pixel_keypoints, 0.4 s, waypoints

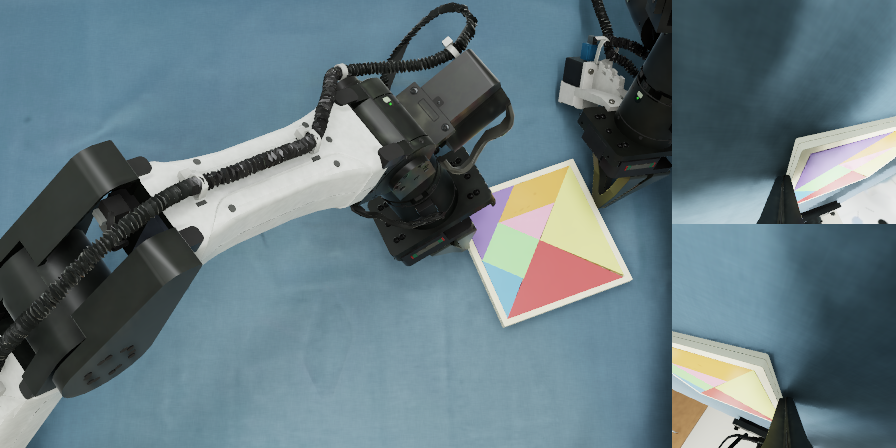R 260 -28 889, -22 67 71, 91 -12 40, 0. L 118 15 874, 43 41 81, 84 -51 -18, 0. Camera 853, 1 -30 -96

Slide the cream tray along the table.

R812302473737444473753443474 L592416470652489471633505473
